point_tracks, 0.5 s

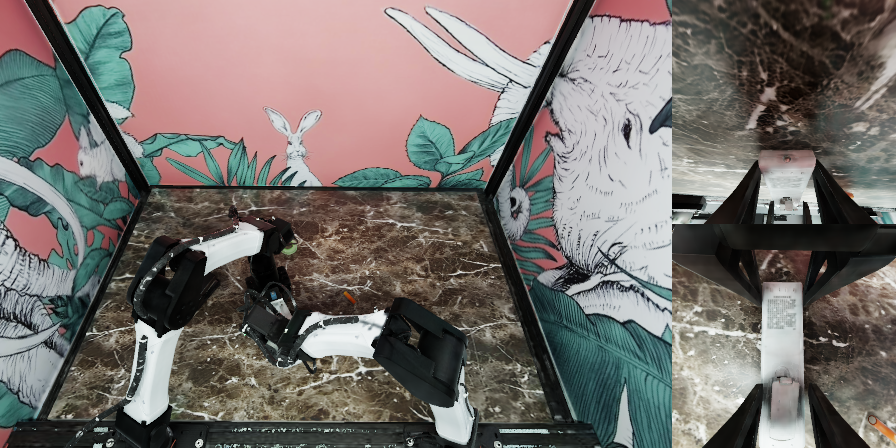R -120 269 869, -18 22 96, 93 -28 24, 44. L -161 207 944, 8 80 60, 93 -28 25, 48. Camera 882, 1 -63 -77
0: (288.4, 341.6, 0.754)
1: (272.7, 341.7, 0.862)
2: (298.4, 332.1, 0.877)
10: (264.9, 270.5, 0.872)
11: (286.6, 299.5, 0.952)
12: (261.0, 308.3, 0.935)

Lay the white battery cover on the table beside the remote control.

0: (288.5, 341.7, 0.755)
1: (275.7, 341.2, 0.864)
2: (295.9, 333.6, 0.876)
10: (265.1, 271.5, 0.873)
11: (284.6, 300.5, 0.954)
12: (263.1, 307.7, 0.940)
